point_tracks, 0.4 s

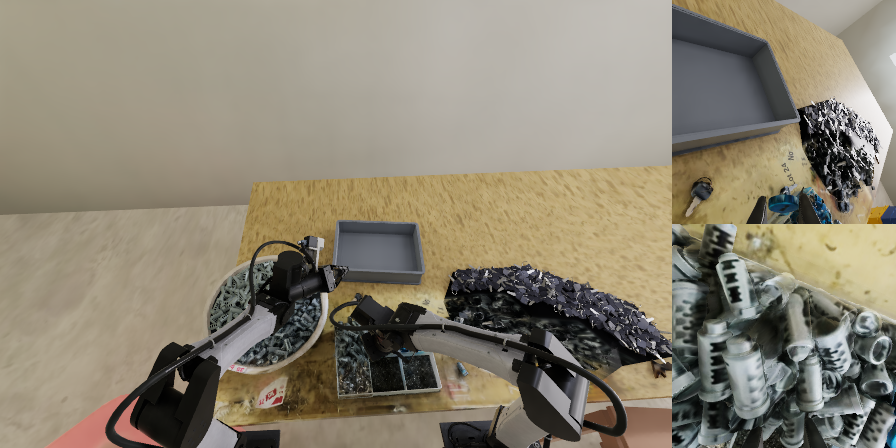R 110 325 803, -9 48 87, 91 -32 27, 21. L 17 127 813, 78 -20 60, 57 -18 -80, 16. Camera 896, -2 -66 -75
0: (387.6, 338.2, 0.699)
1: (370.4, 348.2, 0.798)
2: (383.6, 341.6, 0.809)
10: (305.2, 284.9, 0.742)
11: (346.2, 270.3, 0.799)
12: (338.4, 271.0, 0.828)

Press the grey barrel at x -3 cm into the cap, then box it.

0: (388.9, 338.8, 0.694)
1: (372.5, 349.4, 0.793)
2: (385.6, 343.0, 0.803)
10: (305.2, 284.8, 0.742)
11: (345.8, 270.2, 0.800)
12: (338.7, 270.9, 0.827)
